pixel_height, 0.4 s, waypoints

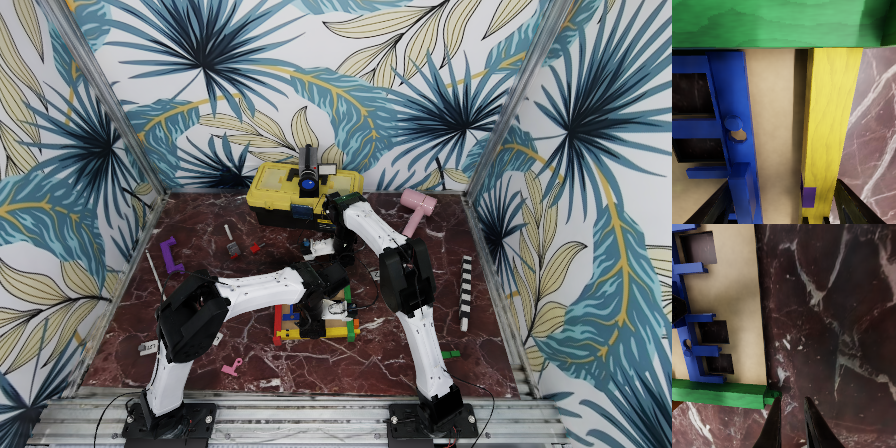R 17 831 490, -14 98 -16, -4 16 99, 14. L -44 871 338, 4 100 1, 5 0 -100, 71. Camera 898, 1 79 62, 100 -2 0

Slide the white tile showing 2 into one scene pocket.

R349267075508537496550 L315322036500500500511
